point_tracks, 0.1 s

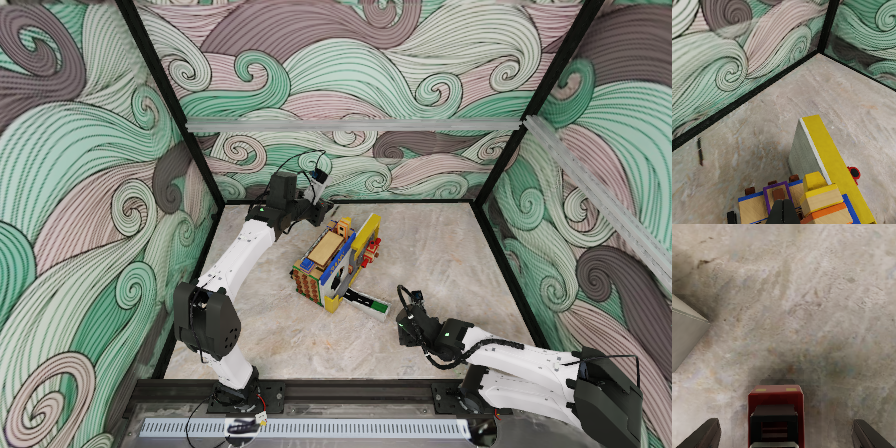R 237 318 830, -2 17 98, 100 -8 4, 75. L -18 -56 804, 70 -15 70, 66 51 -55, 0. Camera 876, -1 -65 -76
0: (426.7, 336.1, 0.712)
1: (397.8, 328.3, 0.828)
2: (428.0, 325.5, 0.832)
10: (298.1, 209.9, 0.721)
11: (332.3, 207.0, 0.799)
12: (328.0, 203.9, 0.810)

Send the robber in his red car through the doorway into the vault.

0: (425.3, 336.1, 0.713)
1: (396.0, 328.7, 0.829)
2: (426.1, 325.7, 0.834)
10: (298.1, 209.9, 0.721)
11: (332.3, 206.9, 0.799)
12: (328.0, 203.8, 0.810)
